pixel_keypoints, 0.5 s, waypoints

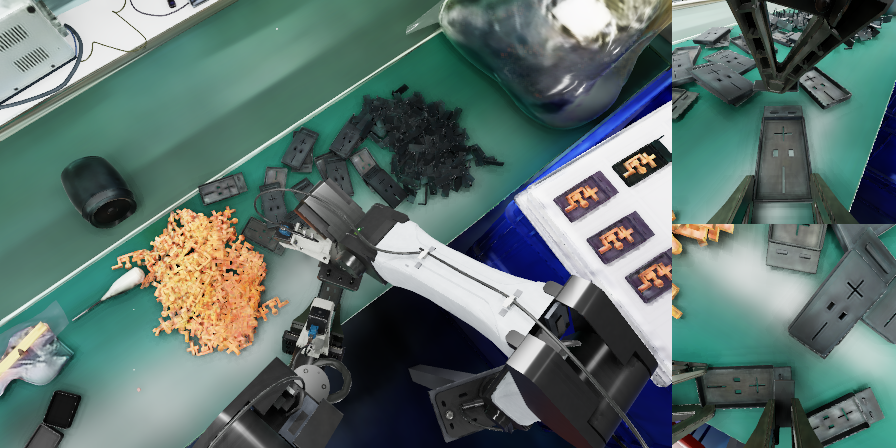R 0 63 743, -20 20 96, 30 -92 26, 13. L -17 147 757, 26 -74 62, 96 26 -9, 41. Camera 779, 0 -28 -96

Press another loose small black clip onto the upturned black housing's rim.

R519542506500569506505546504 L470721500504630500477618499
